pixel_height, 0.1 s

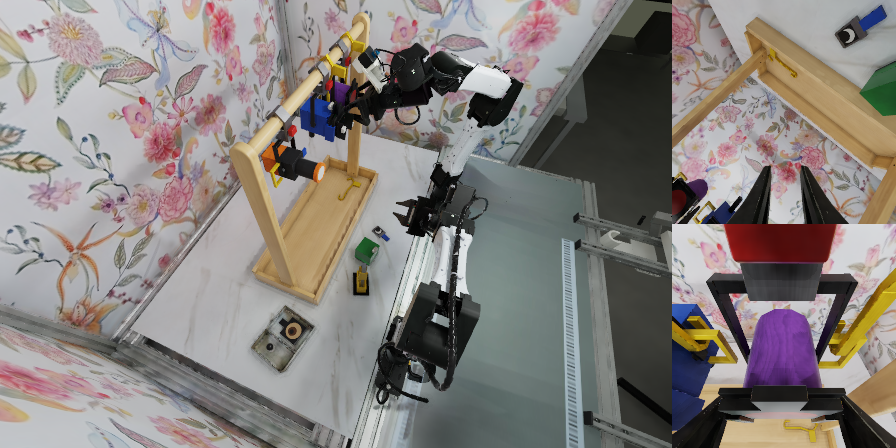R 39 445 687, -85 37 38, 40 -1 91, 88. L 174 659 496, -53 51 68, -28 65 -71, 26. Camera 883, -1 83 56, 100 1 0

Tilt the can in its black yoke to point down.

R353101441499499501501 L399210223
